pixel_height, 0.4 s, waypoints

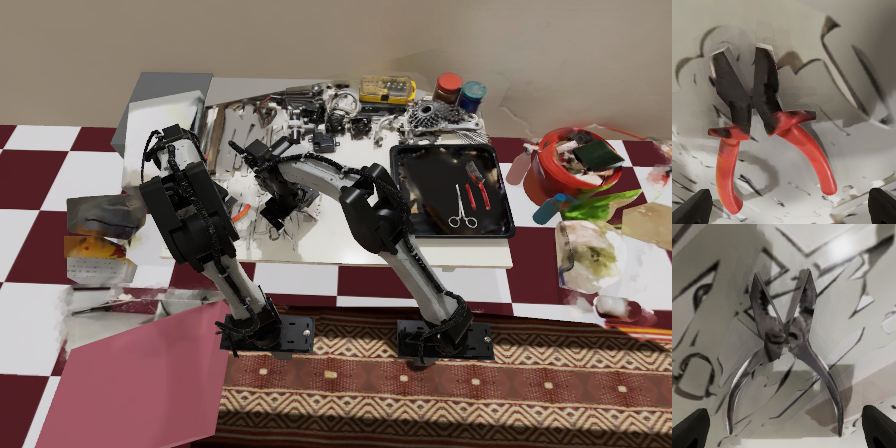R -124 818 462, -2 100 0, 68 1 73, 94. L -326 790 479, -5 99 10, -81 -10 57, 94. Camera 846, -1 88 47, 100 2 0

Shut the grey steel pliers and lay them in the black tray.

R295222003497500496501 L213206057500500500500
